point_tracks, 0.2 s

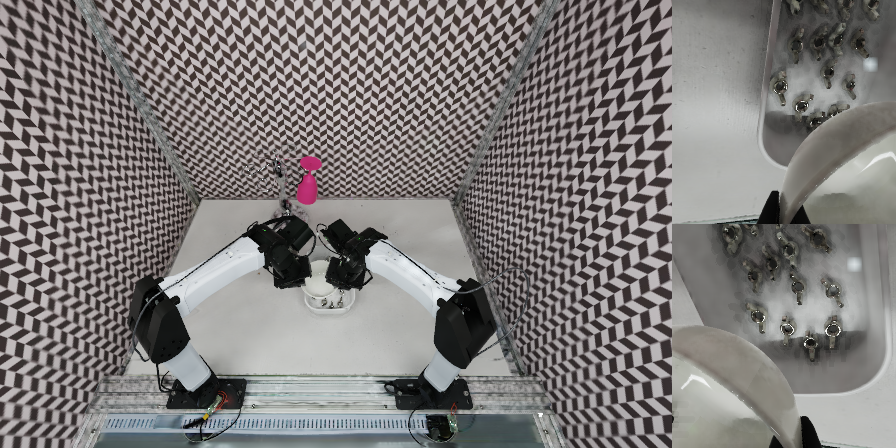R 5 178 800, -28 56 78, 93 35 9, 7. L -99 172 800, 26 57 78, 94 -32 -7, 6. Camera 878, 0 -63 -77
0: (350.9, 267.4, 0.706)
1: (333.2, 283.7, 0.799)
2: (341.9, 286.8, 0.801)
10: (285.6, 264.1, 0.707)
11: (306.2, 281.7, 0.799)
12: (298.0, 284.5, 0.801)

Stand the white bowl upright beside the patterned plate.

0: (350.9, 267.4, 0.706)
1: (334.4, 284.1, 0.799)
2: (340.8, 286.3, 0.801)
10: (285.6, 264.1, 0.707)
11: (305.3, 282.0, 0.799)
12: (298.9, 284.2, 0.801)
